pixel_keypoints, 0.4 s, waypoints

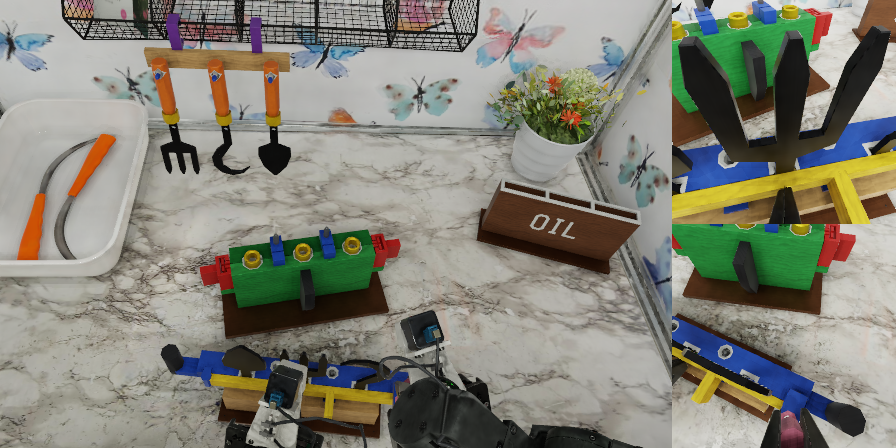R 81 186 571, -28 -12 95, 94 -24 25, 14. L -49 216 611, 24 -42 87, 95 27 -14, 0. Camera 698, 6 -59 -80

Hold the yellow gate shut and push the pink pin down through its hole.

R622839524561758523577749516 L421880502466771503450763502
